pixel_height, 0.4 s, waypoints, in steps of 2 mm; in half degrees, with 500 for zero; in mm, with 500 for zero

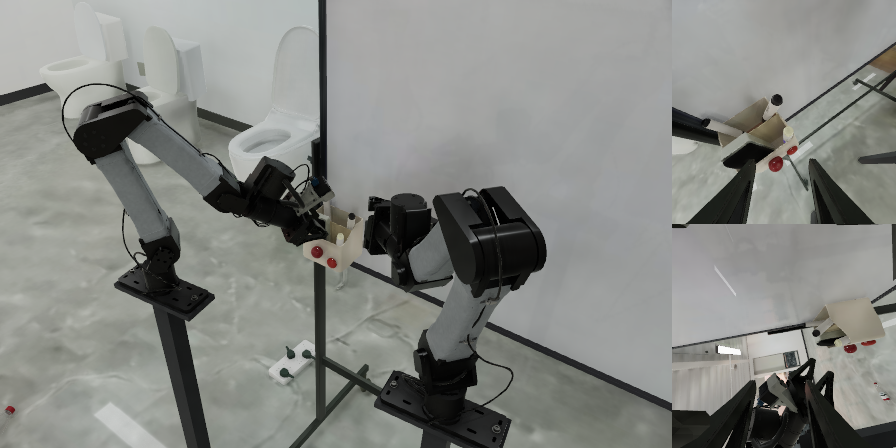R 77 580 913, -29 12 95, -10 98 -16, 52. L -35 664 987, 71 56 43, 35 24 -90, 56. Camera 1695, 0 56 83, 100 -1 0

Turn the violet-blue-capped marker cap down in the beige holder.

R372212558500500501501 L319224519501499499500
